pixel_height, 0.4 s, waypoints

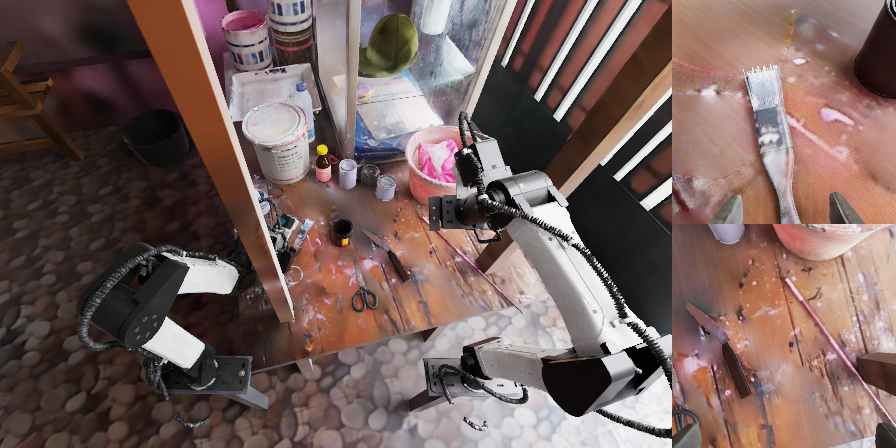R 251 580 404, 2 88 47, 100 -2 -1, 93. L -133 790 455, 43 62 66, 84 1 -55, 47. Camera 826, -1 83 56, 100 1 0

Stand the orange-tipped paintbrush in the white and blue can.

R454217246500500500501 L292251012497500501501
